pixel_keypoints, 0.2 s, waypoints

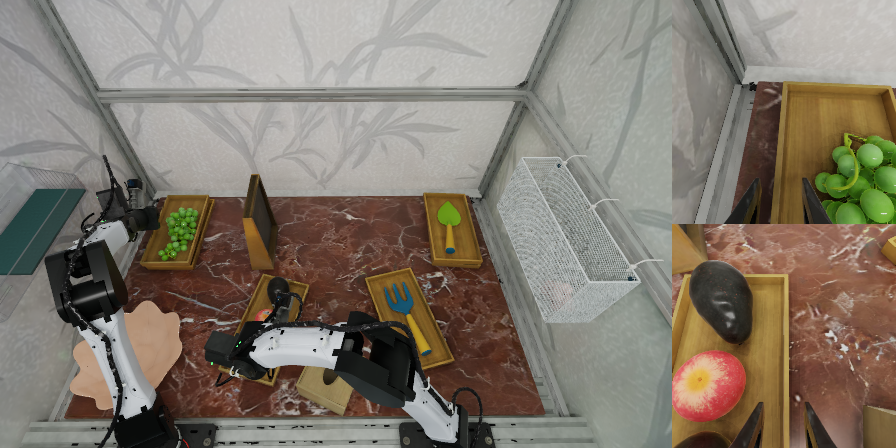R -122 260 850, 18 -5 98, 97 19 -17, 29. L -563 -30 1067, -7 -21 98, 100 -7 6, 29. Camera 886, 0 -64 -77

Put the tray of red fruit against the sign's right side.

R433690509443657507459663508 L298498501325486501311487502
